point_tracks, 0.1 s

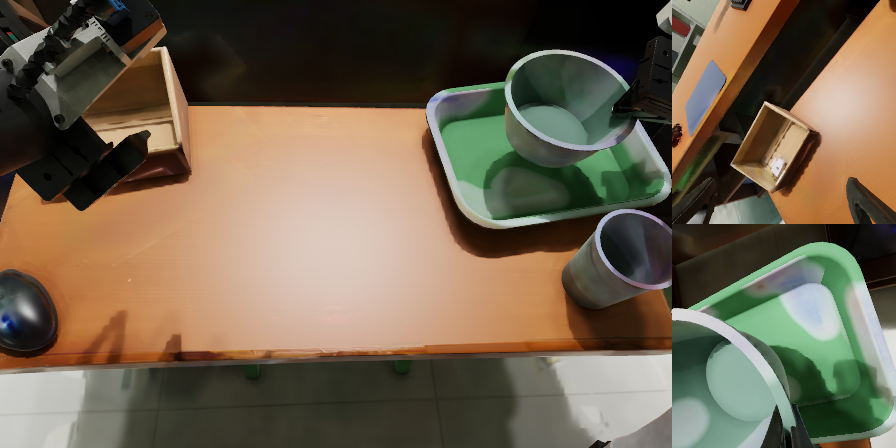R 344 -138 563, -20 9 97, 94 28 17, 6. L -192 -104 376, 11 -42 90, 60 75 28, 92. Camera 562, 3 -46 -89
0: (726.2, 66.8, 0.446)
1: (615.5, 104.9, 0.561)
2: (633.5, 111.8, 0.565)
10: (-25.2, 128.8, 0.268)
11: (144.8, 148.5, 0.392)
12: (40.1, 32.1, 0.361)

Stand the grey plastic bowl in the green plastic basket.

0: (726.8, 66.1, 0.450)
1: (618.1, 103.8, 0.565)
2: (632.0, 109.1, 0.569)
10: (-24.9, 133.1, 0.272)
11: (145.7, 157.8, 0.395)
12: (43.0, 43.0, 0.368)
